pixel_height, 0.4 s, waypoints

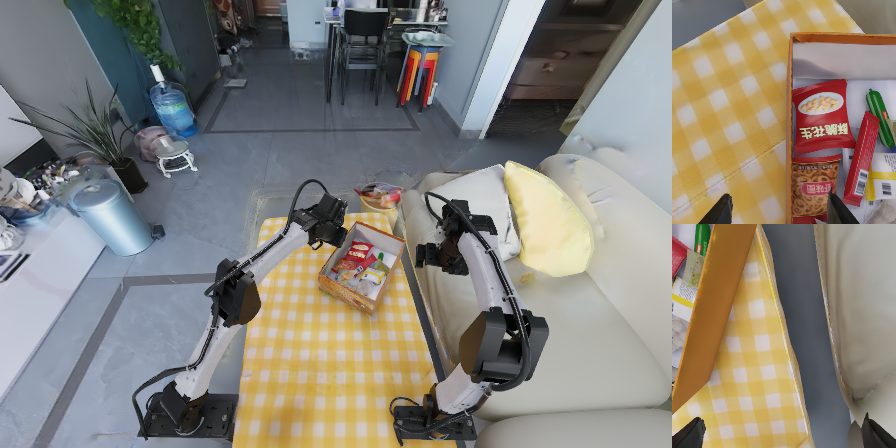R 301 660 458, 0 97 24, 99 3 -15, 91. L 18 714 626, 32 78 53, 87 -2 -49, 52. Camera 1275, 2 72 69, 100 -2 0

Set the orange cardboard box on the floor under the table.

R434268615500500500501 L340236554501502502499
